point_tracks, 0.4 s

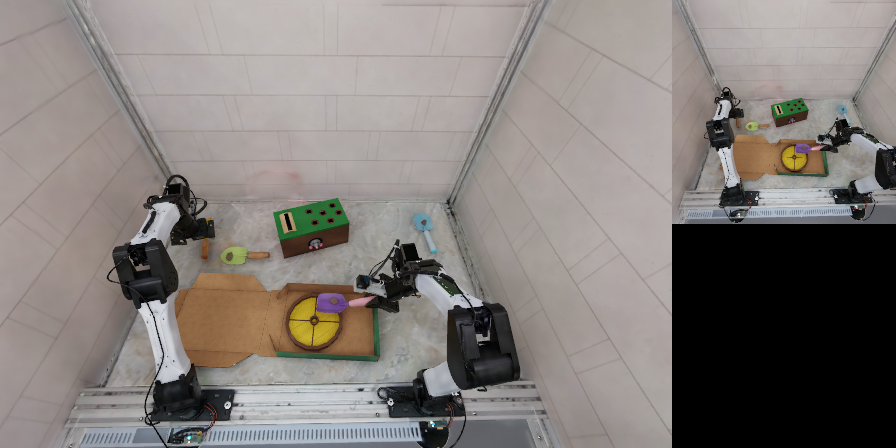R 98 234 859, -66 46 59, -4 77 -64, 25. L -493 55 1022, -8 44 89, -96 20 -19, 92. Camera 893, 1 -64 -77
0: (399.7, 288.4, 0.788)
1: (368.1, 294.6, 0.874)
2: (368.6, 308.5, 0.845)
10: (186.1, 224.4, 0.915)
11: (182.5, 242.4, 1.011)
12: (215.3, 236.0, 1.032)

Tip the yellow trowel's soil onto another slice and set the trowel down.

0: (399.1, 288.4, 0.788)
1: (367.2, 298.5, 0.864)
2: (367.5, 304.7, 0.851)
10: (186.2, 224.4, 0.915)
11: (182.5, 242.4, 1.011)
12: (215.4, 236.0, 1.033)
